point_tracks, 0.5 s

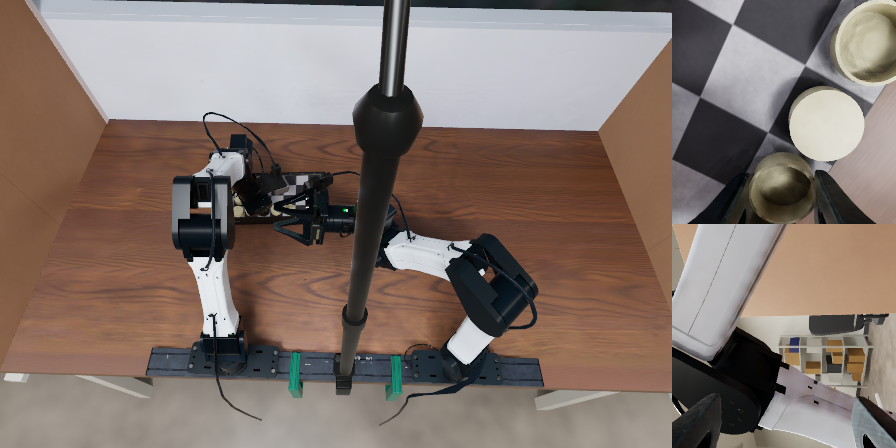R -110 -15 797, -99 -4 -12, -12 60 79, 58. L -202 -45 1115, 18 39 90, 50 75 -42, 30. Camera 996, 1 -51 -86
0: (340.5, 219.0, 0.812)
1: (280.8, 203.9, 0.766)
2: (280.1, 228.0, 0.828)
10: (246.2, 187.3, 1.007)
11: (266.6, 214.5, 1.105)
12: (259.0, 201.2, 1.126)

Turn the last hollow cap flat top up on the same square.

0: (340.5, 219.1, 0.812)
1: (280.7, 203.9, 0.766)
2: (280.1, 228.0, 0.829)
10: (239.7, 178.6, 0.951)
11: (264.5, 199.5, 1.059)
12: (256.7, 186.4, 1.072)
